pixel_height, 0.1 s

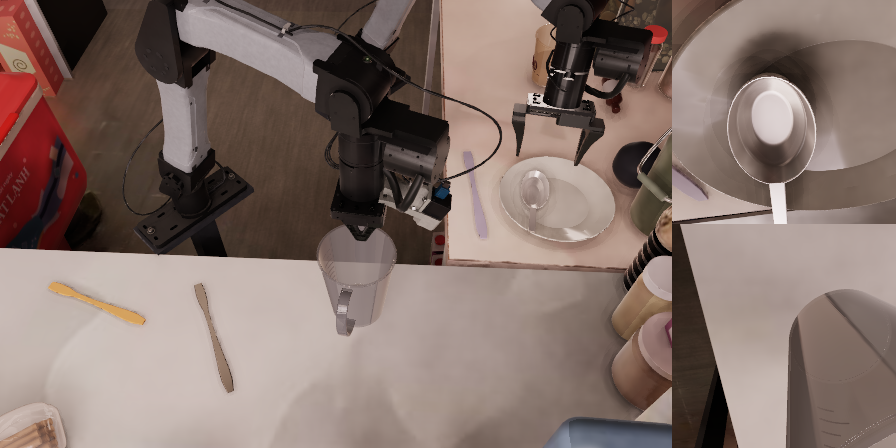R 8 629 475, -2 100 -9, -19 -9 -98, 5. L 323 684 671, -8 93 -36, 95 -3 -30, 92. Camera 777, -4 79 62, 100 4 0

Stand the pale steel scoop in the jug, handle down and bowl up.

R361234144500500502495 L547154087503497501501
